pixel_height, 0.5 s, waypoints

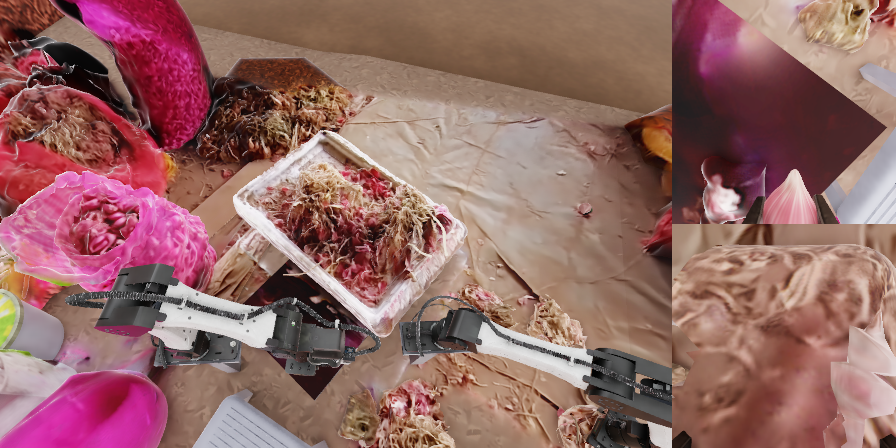R 693 1063 -13, 7 99 12, -64 14 -76, 79. L -66 859 133, 12 99 -1, -10 0 -99, 26. Camera 1244, -1 86 50, 100 1 0

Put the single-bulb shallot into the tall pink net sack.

R546400176490480494495 L266292492510449492495
